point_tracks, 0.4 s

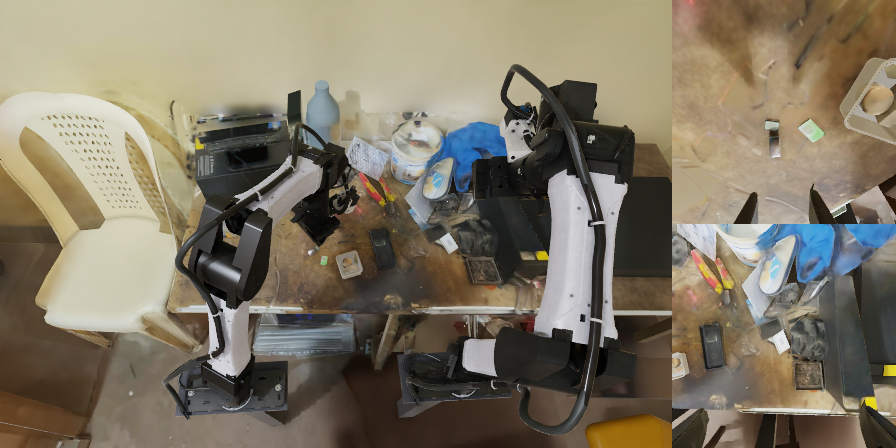R 291 -68 671, 0 6 100, 100 -3 0, 92. L -47 31 881, -2 58 82, 62 65 -44, 28. Camera 845, 0 -53 -85
0: (534.9, 172.5, 0.551)
1: (468.1, 186.7, 0.671)
2: (530.9, 185.0, 0.671)
10: (314.5, 205.8, 0.783)
11: (321.9, 244.3, 0.871)
12: (309.6, 230.6, 0.892)

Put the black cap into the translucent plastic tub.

0: (534.9, 172.5, 0.551)
1: (468.1, 186.6, 0.671)
2: (530.9, 185.0, 0.671)
10: (308.1, 211.8, 0.798)
11: (317.2, 247.6, 0.888)
12: (303.6, 234.9, 0.907)
